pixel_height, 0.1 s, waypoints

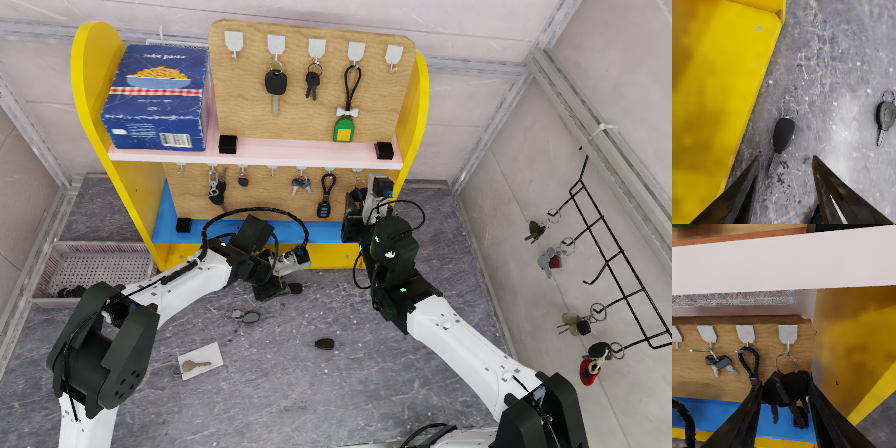R 126 559 469, -18 12 98, 98 6 17, 46. L -16 804 391, 53 83 20, 35 0 -93, 51. Camera 861, 11 81 58, 99 -14 0

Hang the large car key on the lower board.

R361196314504501502496 L283285053498501501501
